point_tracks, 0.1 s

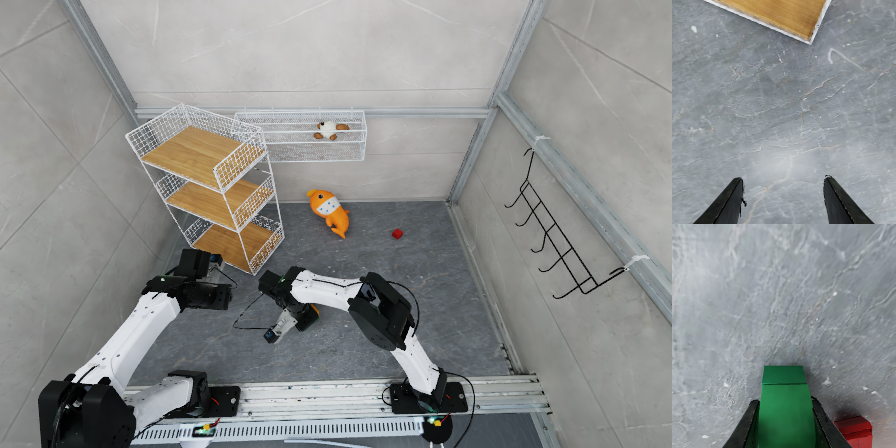R -103 298 882, 3 61 79, -68 -57 47, 31. L -341 216 835, 3 32 95, 100 5 -5, 56. Camera 904, 0 -65 -76
0: (297.5, 305.4, 0.788)
1: (308.1, 326.7, 0.870)
2: (297.7, 314.6, 0.894)
10: (199.9, 294.4, 0.722)
11: (232.3, 298.7, 0.834)
12: (206.9, 297.0, 0.837)

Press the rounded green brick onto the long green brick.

0: (297.5, 305.4, 0.788)
1: (310.9, 329.9, 0.864)
2: (295.1, 311.6, 0.900)
10: (199.9, 294.4, 0.721)
11: (232.4, 298.7, 0.833)
12: (206.8, 296.9, 0.837)
